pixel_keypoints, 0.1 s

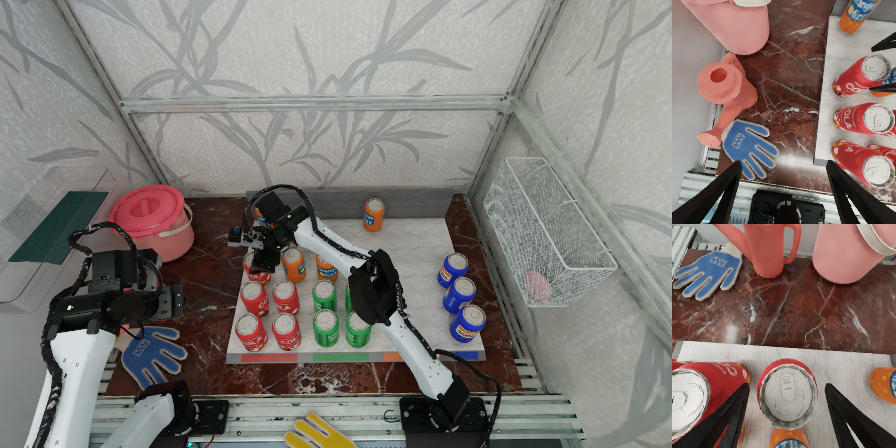R -232 99 896, -65 49 58, -7 -80 60, 77. L -390 178 719, -7 18 98, 99 -13 9, 83. Camera 877, -1 -64 -77

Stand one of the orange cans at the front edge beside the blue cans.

R447514467416568454420520467 L301622500355611500305621500
